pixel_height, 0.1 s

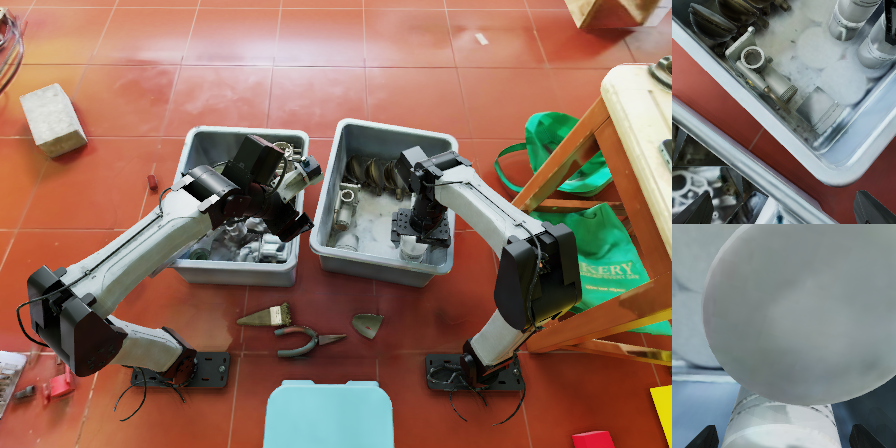R 181 797 372, -2 99 -11, 99 0 -13, 75. L -72 695 401, 47 82 32, 55 1 -83, 82. Camera 903, 1 88 47, 100 -1 0

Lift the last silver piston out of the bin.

R417239141501500500501 L299210220523498489501
